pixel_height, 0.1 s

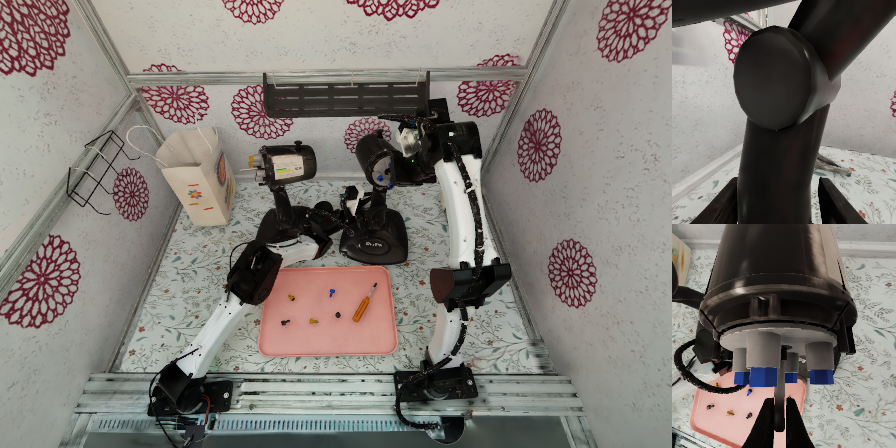R 131 553 559, -31 83 46, 95 25 20, 7. L 109 742 655, 90 -20 38, 39 1 -92, 53. Camera 894, -2 79 61, 100 3 0

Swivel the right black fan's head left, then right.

R402177340517463468493 L378202153500500500459
